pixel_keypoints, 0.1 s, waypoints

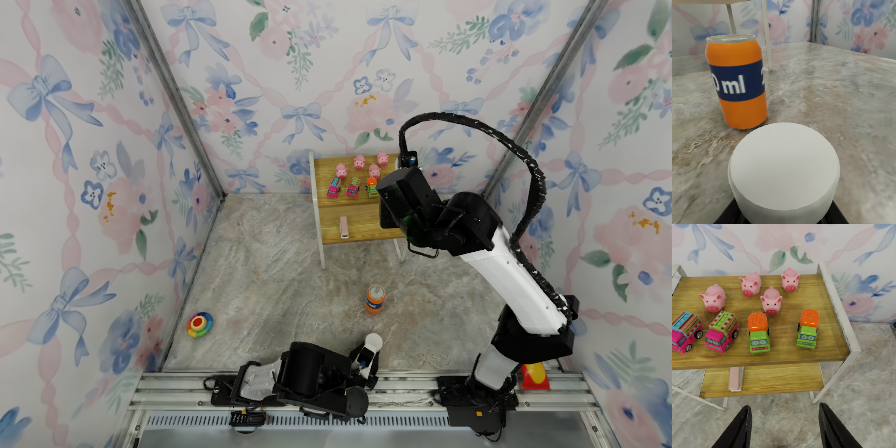R 136 -54 631, -4 -34 94, 100 -6 2, 45. L 103 354 801, 51 -57 64, 85 41 -32, 37. Camera 878, 0 -63 -78

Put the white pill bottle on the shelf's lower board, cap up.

R575489500543466500575464500 L516742499539686506533680491
